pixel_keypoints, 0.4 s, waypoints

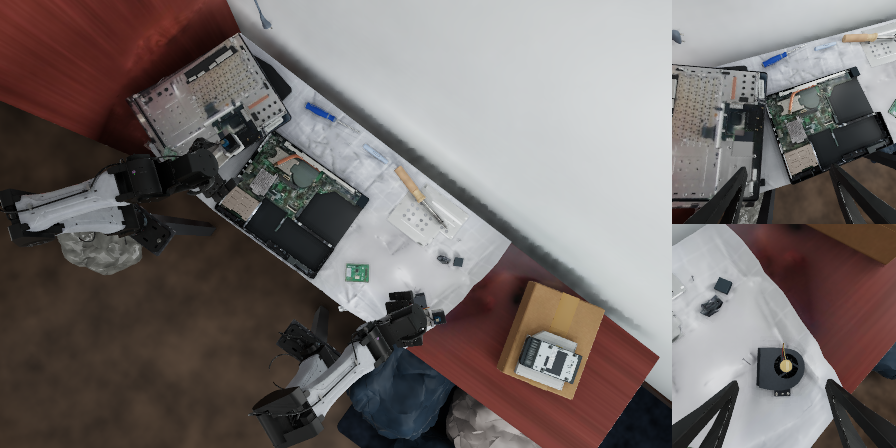R 209 237 1193, 55 -7 83, 19 98 -5, 93. L -252 -136 1048, 43 -27 86, 59 81 -3, 86. Camera 1265, 0 -4 -100

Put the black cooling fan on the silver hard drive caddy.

R558649505574599504582667504 L309383456365399465330346465
